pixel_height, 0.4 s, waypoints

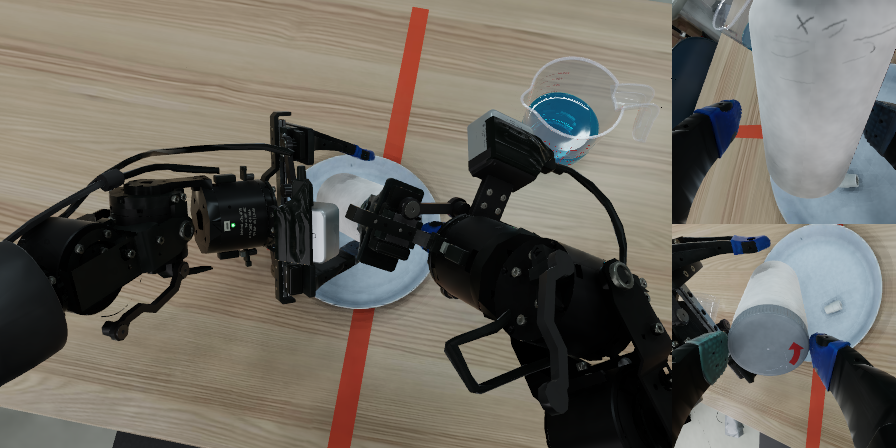R 50 507 212, -39 74 55, 85 52 -10, 50. L 24 567 258, 89 35 27, 0 60 -80, 75. Camera 656, 0 92 39, 100 0 0

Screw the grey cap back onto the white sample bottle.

R399224148500500500474 L356203085499499502507
